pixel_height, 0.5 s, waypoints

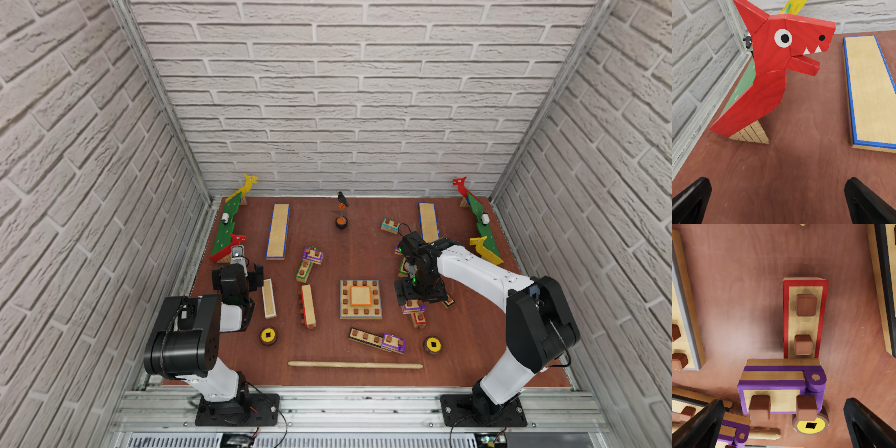R 235 822 382, 0 100 -2, 100 0 9, 88. L -301 827 495, -28 43 86, 96 20 21, 93. Camera 903, 0 78 63, 100 0 0

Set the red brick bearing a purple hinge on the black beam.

R414307041501500497501
